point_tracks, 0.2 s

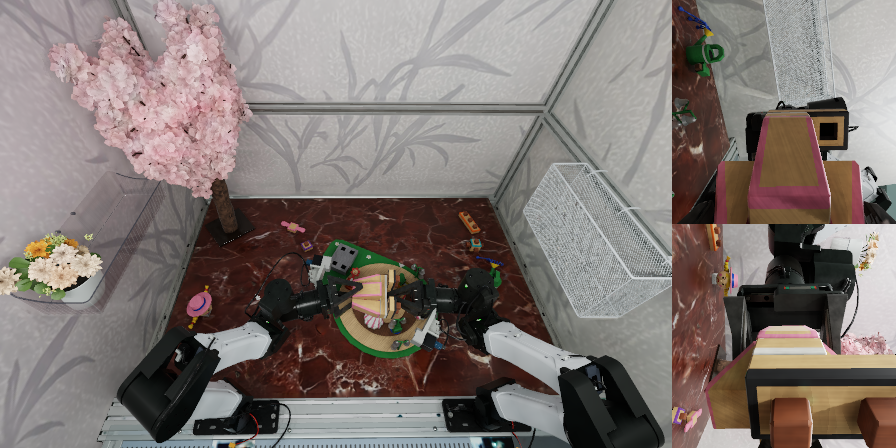R 131 171 727, -100 -5 5, -1 -53 -85, 13. L 49 162 734, 98 -20 9, -3 -52 -85, 73. Camera 882, 0 -64 -77
0: (444.1, 300.2, 0.721)
1: (391.1, 299.2, 0.741)
2: (393.1, 294.5, 0.713)
10: (306.7, 304.0, 0.723)
11: (357.2, 285.7, 0.695)
12: (356.1, 298.9, 0.773)

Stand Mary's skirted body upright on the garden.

0: (445.0, 299.8, 0.721)
1: (391.3, 300.3, 0.749)
2: (395.0, 292.5, 0.701)
10: (306.7, 304.8, 0.724)
11: (357.0, 289.8, 0.714)
12: (356.2, 297.4, 0.758)
